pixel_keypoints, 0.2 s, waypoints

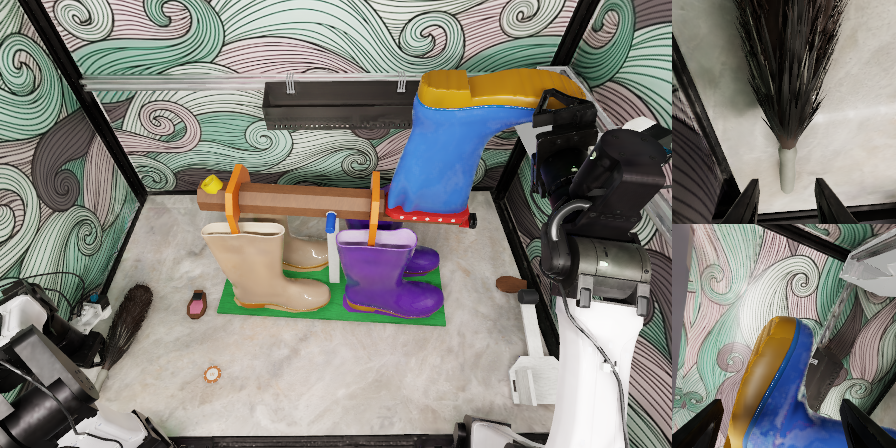R 303 -145 545, 11 -78 61, 35 61 71, 86. L -528 294 827, 1 63 78, 99 10 -9, 41. Camera 888, -1 -64 -77

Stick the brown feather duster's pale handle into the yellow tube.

R733439500713299497709392503 L232681521275712522252708520
